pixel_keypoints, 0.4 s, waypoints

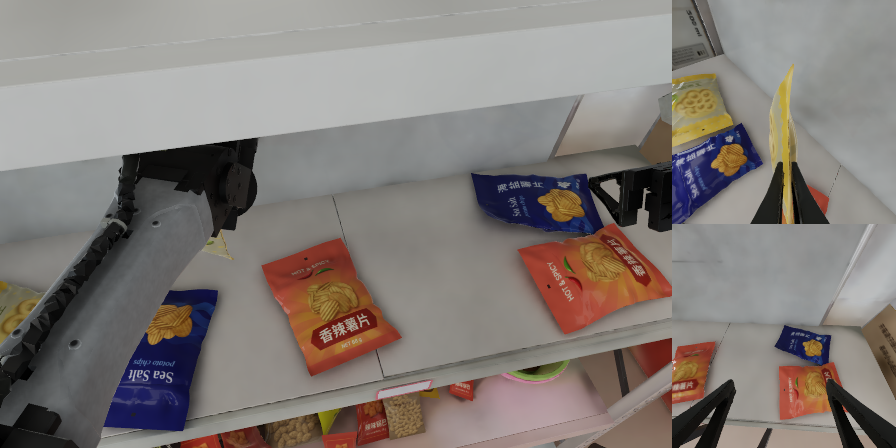R 356 -56 558, -23 -29 93, 97 -20 17, 93. L -198 -46 597, -51 -6 86, 58 -76 29, 10. Camera 682, 0 -64 -76

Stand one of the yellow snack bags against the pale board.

R878468500753444500833419500 L328421548301442521296469524
